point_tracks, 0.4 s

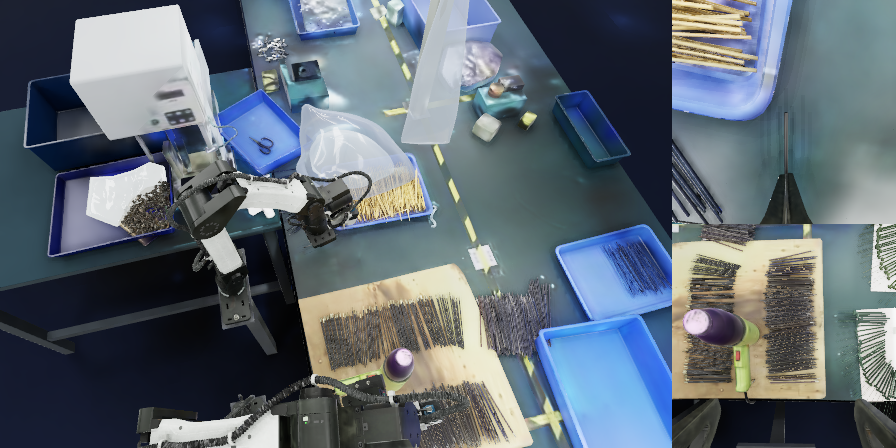R 87 332 711, 46 33 82, 22 86 -47, 93. L -41 42 1181, 10 43 90, 41 80 -43, 0. Camera 1087, 0 -48 -88
0: (358.1, 428.7, 0.612)
1: (379.4, 388.8, 0.737)
2: (398.3, 462.0, 0.685)
10: (314.9, 220.0, 1.074)
11: (322.6, 242.2, 1.177)
12: (319.7, 236.2, 1.185)

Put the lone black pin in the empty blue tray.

0: (358.1, 428.8, 0.612)
1: (379.3, 388.5, 0.738)
2: (398.4, 462.5, 0.685)
10: (312.2, 217.3, 1.054)
11: (320.2, 240.6, 1.156)
12: (317.3, 234.6, 1.165)
